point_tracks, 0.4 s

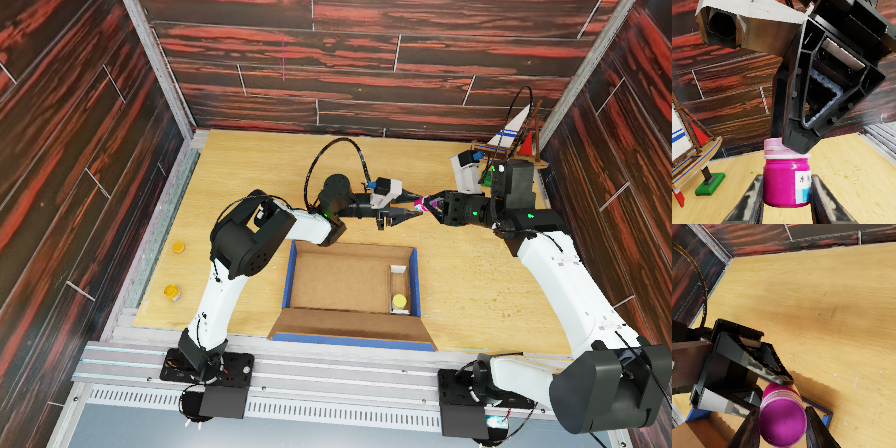R 211 -47 789, -56 -19 81, 83 -6 56, 31. L 183 -41 817, 98 1 -19, -8 93 -36, 31. Camera 883, 1 -55 -84
0: (482.3, 211.6, 0.693)
1: (425.4, 202.7, 0.775)
2: (441.3, 202.1, 0.804)
10: (364.3, 205.4, 0.840)
11: (417.6, 216.1, 0.808)
12: (417.6, 195.3, 0.826)

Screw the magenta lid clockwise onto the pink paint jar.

0: (481.9, 211.4, 0.694)
1: (422.0, 202.7, 0.771)
2: (443.7, 201.9, 0.810)
10: (364.3, 205.4, 0.840)
11: (417.6, 213.6, 0.810)
12: (417.6, 197.7, 0.824)
